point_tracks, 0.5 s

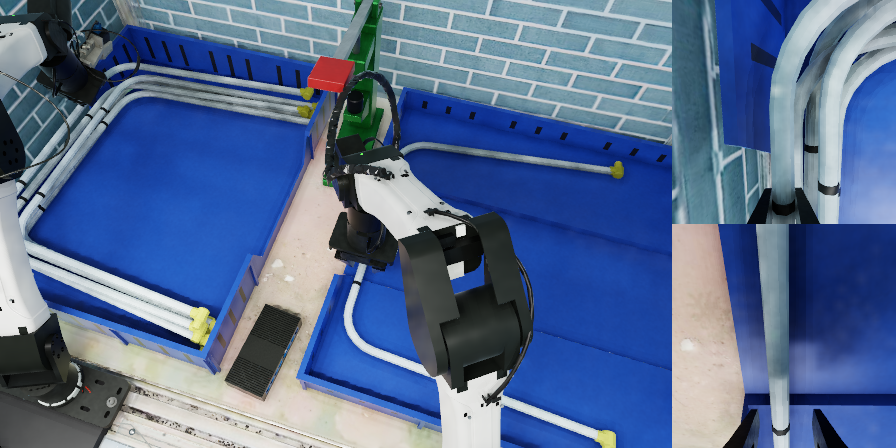R 47 65 845, 2 53 85, 95 25 -18, 34. L -490 -251 1002, -16 14 98, 91 40 9, 13. Camera 800, -1 -52 -85
0: (366.9, 224.8, 0.744)
1: (348.8, 259.0, 0.850)
2: (380.0, 267.6, 0.841)
10: (64.6, 69.7, 0.884)
11: (94.6, 99.8, 1.003)
12: (78.5, 92.7, 1.000)

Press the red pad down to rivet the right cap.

0: (366.9, 224.8, 0.744)
1: (348.7, 259.0, 0.850)
2: (380.0, 267.5, 0.841)
10: (70.6, 77.5, 0.904)
11: (96.2, 105.9, 1.021)
12: (86.7, 101.6, 1.020)
